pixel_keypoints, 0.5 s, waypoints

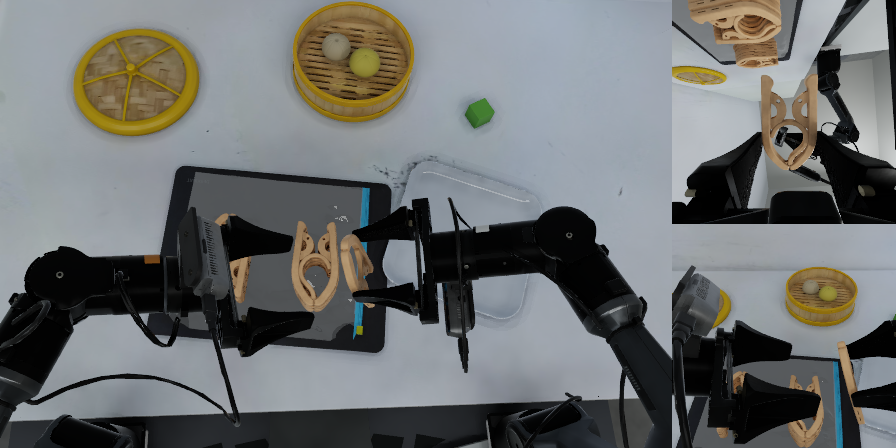R 32 48 677, -97 11 23, 0 90 -43, 68. L -49 59 621, 94 0 35, -25 -71 66, 99. Camera 901, 5 -35 -94

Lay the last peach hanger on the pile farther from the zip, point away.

R630574418512529387515636370 L328628472449547437456710439
